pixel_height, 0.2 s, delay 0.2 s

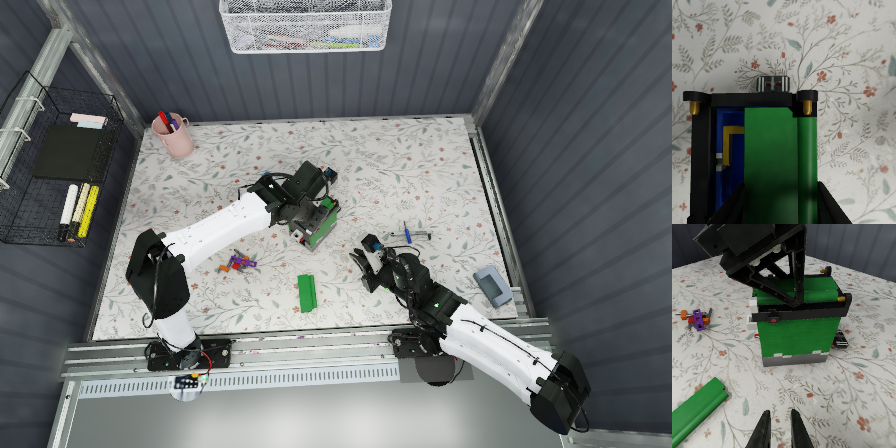R 52 830 345, -68 36 64, 69 0 72, 14. L -50 818 456, 25 88 40, 78 6 -62, 44. Camera 965, 0 89 46, 100 0 0

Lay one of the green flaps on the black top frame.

R356254134500500500499 L316214143501501500490
